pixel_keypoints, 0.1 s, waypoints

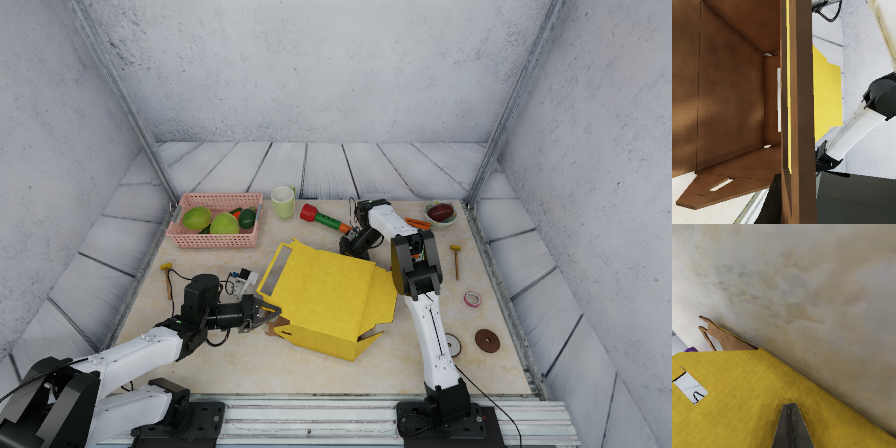R 10 138 992, -60 71 37, 80 50 33, 0. L -149 219 788, 91 3 42, 37 -53 -76, 2. Camera 875, 1 -66 -75

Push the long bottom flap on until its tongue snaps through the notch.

R529519509504556511509560511 L391637501442628506440630499
